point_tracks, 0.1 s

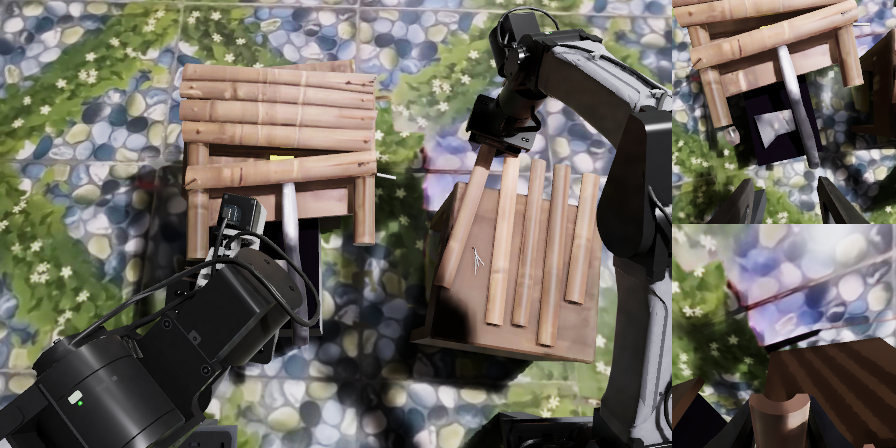R 258 -131 808, 0 29 96, 93 35 -10, 35. L -96 68 506, 8 -22 97, 98 19 -4, 48. Camera 943, 1 -28 -96
0: (512.6, 110.4, 0.693)
1: (471.7, 141.8, 0.811)
2: (502.9, 152.6, 0.805)
10: (207.7, 338.7, 0.390)
11: (277.1, 294.1, 0.505)
12: (215.5, 281.7, 0.508)

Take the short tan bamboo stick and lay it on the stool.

0: (517.0, 103.7, 0.677)
1: (473.4, 135.9, 0.795)
2: (507.7, 147.9, 0.789)
10: (208.0, 338.7, 0.390)
11: (277.0, 294.0, 0.505)
12: (215.7, 281.7, 0.508)
